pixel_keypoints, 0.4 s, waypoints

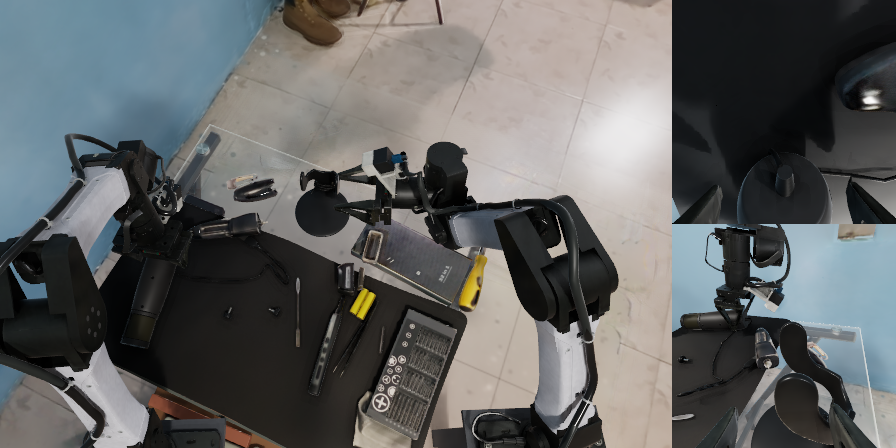R 11 -57 851, -99 -4 13, 9 -89 45, 59. L -323 64 884, -1 56 83, 98 15 -9, 79. Camera 862, -1 -41 -91

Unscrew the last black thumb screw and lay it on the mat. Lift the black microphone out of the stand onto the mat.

R604452476533478481537416483 L288475417342539429286525432
